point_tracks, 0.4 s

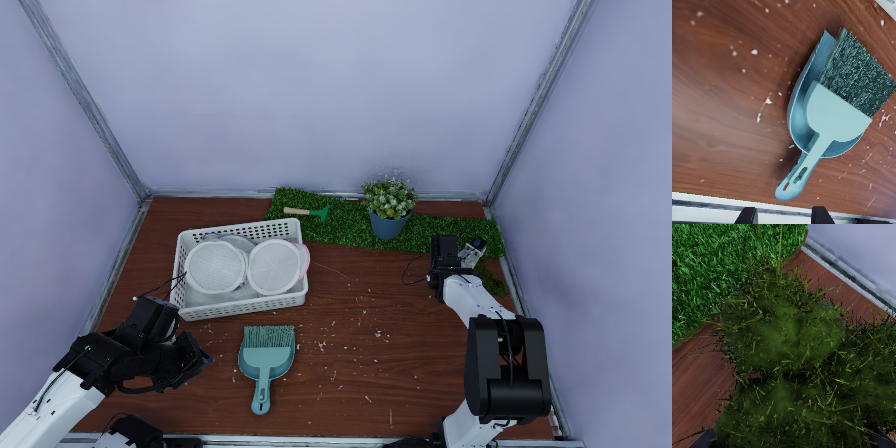R 319 135 942, 52 9 85, 68 56 -47, 72. L -276 289 761, 35 38 85, 74 -68 0, 29. Camera 907, 0 -63 -77
0: (448.7, 278.6, 0.840)
1: (446.2, 265.9, 0.964)
2: (476.3, 288.5, 0.920)
10: (157.5, 360.0, 0.658)
11: (211.0, 356.0, 0.761)
12: (193.4, 372.2, 0.761)

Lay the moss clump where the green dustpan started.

0: (441.4, 306.2, 0.827)
1: (441.5, 291.1, 0.949)
2: (469.2, 313.9, 0.908)
10: (157.5, 360.0, 0.658)
11: (211.1, 356.0, 0.761)
12: (193.3, 372.3, 0.761)
